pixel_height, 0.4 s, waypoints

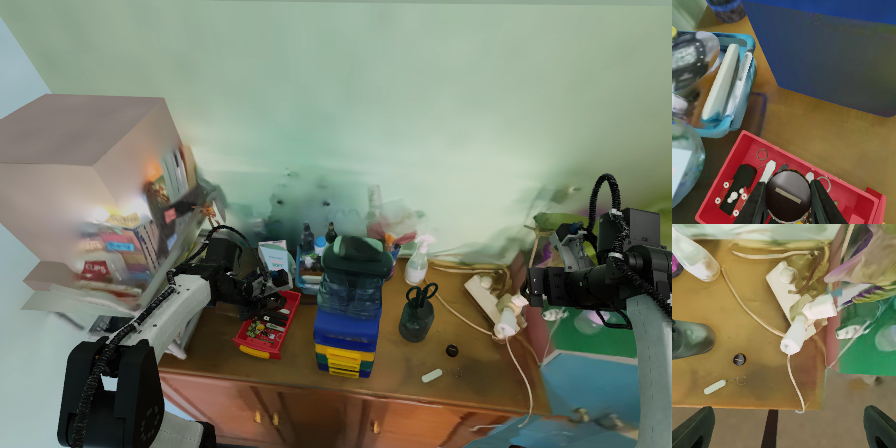R 414 530 336, 5 89 46, 100 -1 -8, 94. L -144 698 415, 65 73 23, 19 14 -97, 28. Camera 831, 0 71 70, 100 0 0

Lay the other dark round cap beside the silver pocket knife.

R551292301 L285343186493472495472
